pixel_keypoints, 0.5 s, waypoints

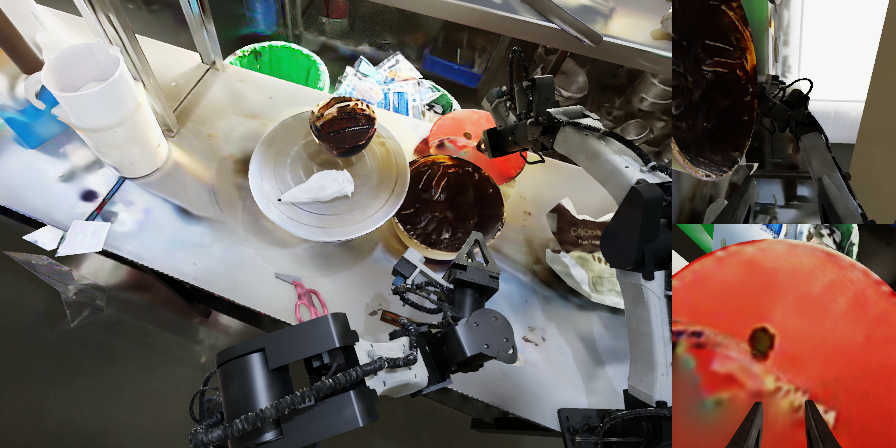R 366 -192 924, -20 -4 98, 94 -27 18, 30. L 219 36 614, 28 -82 49, 1 -51 -86, 43. Camera 745, 1 -46 -89

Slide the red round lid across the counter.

R688376517646396515667389516 L626637500641520504629545497
